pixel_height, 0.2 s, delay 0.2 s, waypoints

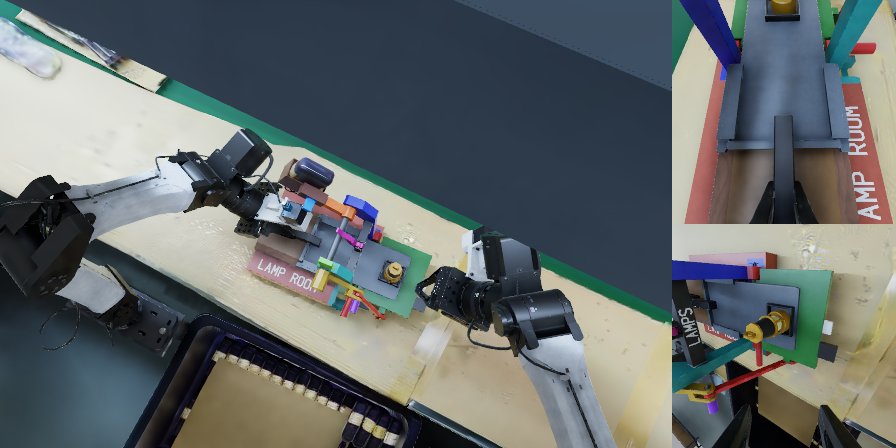R 155 890 135, -48 85 21, 80 52 -30, 49. L -82 985 266, 64 71 -28, -39 -1 -92, 14. Camera 1053, 0 96 27, 100 0 0

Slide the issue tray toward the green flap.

R419285184554482464501 L291231068499500499486
